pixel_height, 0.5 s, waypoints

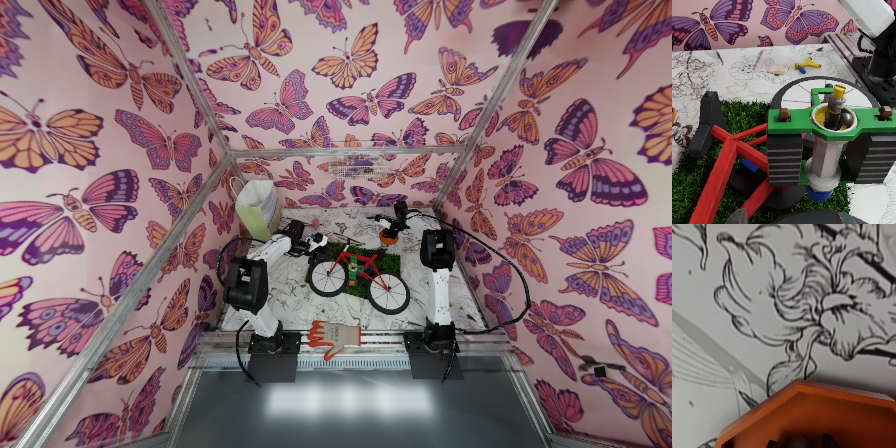R 261 865 635, -34 91 22, 54 -1 84, 19. L -31 684 401, 96 25 -14, -15 0 -99, 41. Camera 883, -1 77 64, 100 2 0

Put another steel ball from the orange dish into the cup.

R385235017499500500486 L332255199500500500499
